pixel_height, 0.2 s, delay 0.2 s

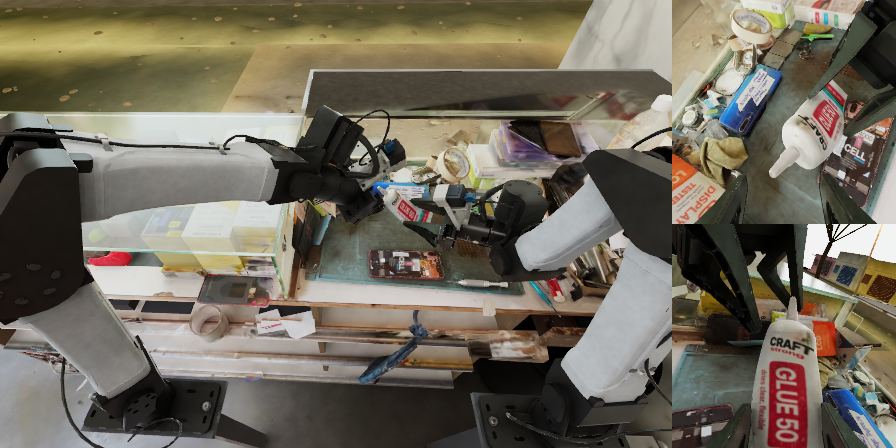R 146 455 406, -90 9 41, 37 -30 88, 49. L 62 416 415, 59 67 45, 43 21 -88, 54. Camera 573, -2 77 64, 100 2 0

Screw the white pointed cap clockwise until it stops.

R413213118500500500489 L378188177427457461501
